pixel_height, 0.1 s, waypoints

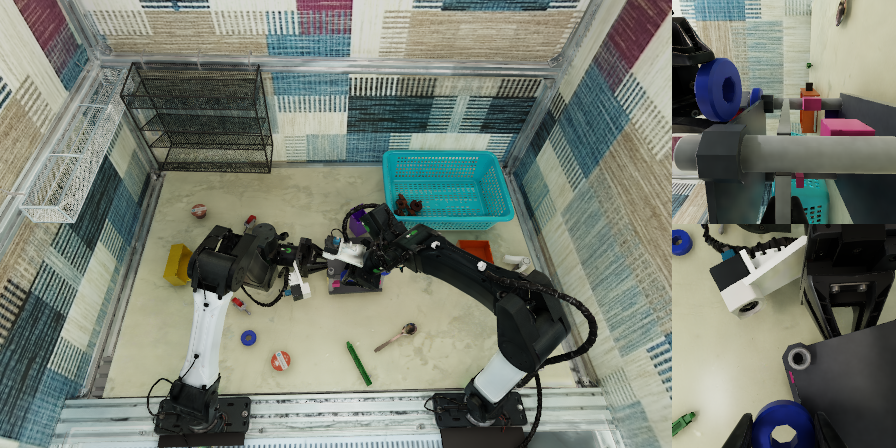R 40 849 447, -56 82 10, 21 2 98, 37. L 5 901 510, 99 0 -16, 1 100 1, 6. Camera 982, 1 82 57, 100 -1 0

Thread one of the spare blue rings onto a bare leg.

R342266151505498507493 L333262081499499500494
